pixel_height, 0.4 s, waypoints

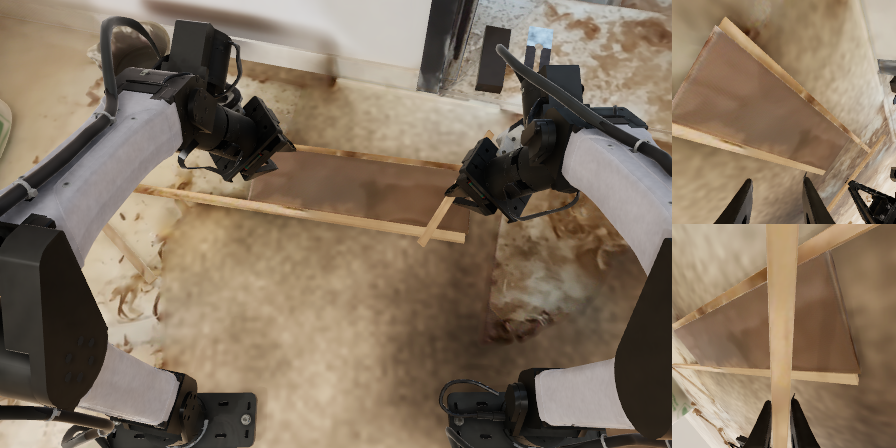R 145 627 309, -46 87 19, 70 49 -52, 12. L -108 590 360, 44 86 25, 74 -51 44, 34. Camera 704, -4 92 39, 100 5 0

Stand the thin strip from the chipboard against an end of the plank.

R413197090513475517488 L303145141516531491501
